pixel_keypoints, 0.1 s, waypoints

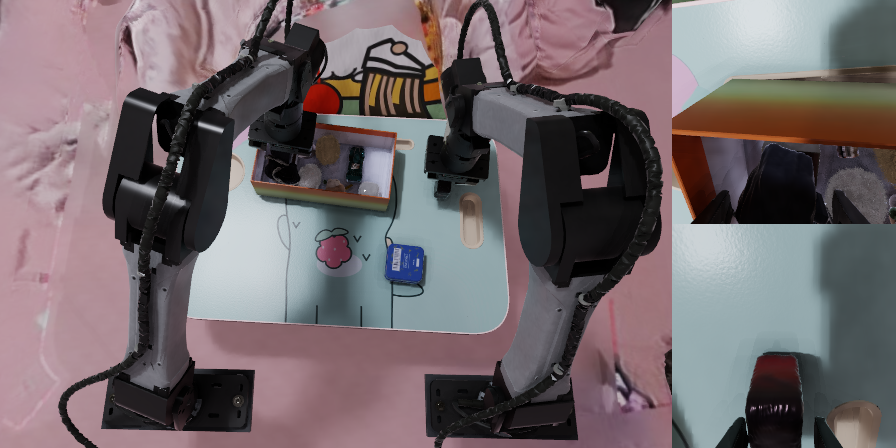R 196 -83 840, 1 29 96, 99 14 -5, 39. L -93 -132 827, -11 26 96, 98 16 7, 59. Camera 819, 0 -28 -96

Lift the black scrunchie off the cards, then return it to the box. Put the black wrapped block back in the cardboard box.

R625390505596430504621435505 L447343514466396511429387512
